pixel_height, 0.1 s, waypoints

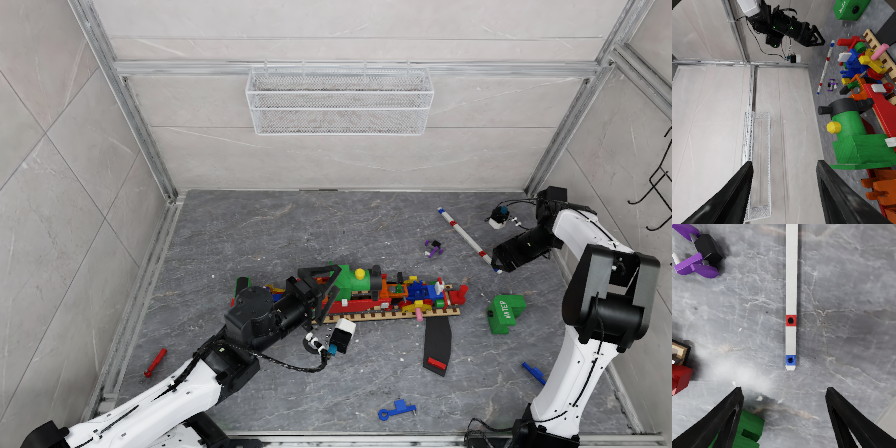R 450 813 562, -15 95 26, 87 1 49, 78. L 0 626 378, 74 10 67, -6 99 -9, 61. Camera 888, 1 77 64, 100 -1 0

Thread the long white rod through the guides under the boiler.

R508262060498501497501 L334281262500500500501
